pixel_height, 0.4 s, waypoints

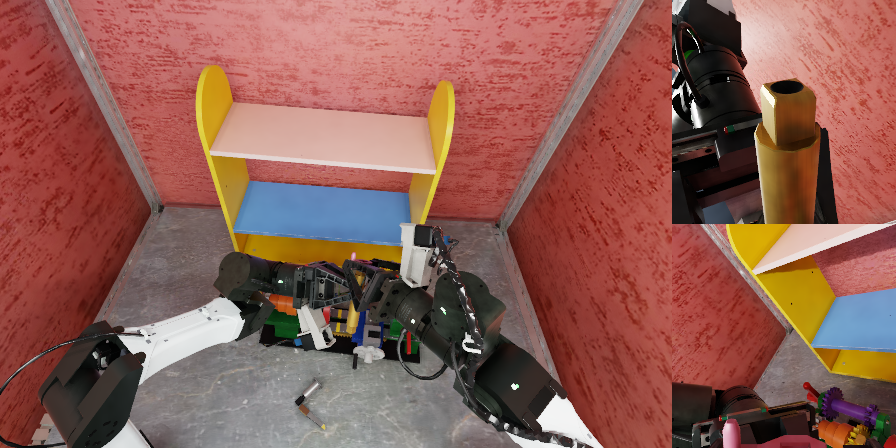R 57 460 316, -61 18 77, 71 55 43, 65. L 48 496 293, 92 -25 -30, 39 67 63, 18. Camera 882, 2 75 66, 100 -3 0

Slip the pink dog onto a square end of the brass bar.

R362270412499501499459 L356290386500500500482
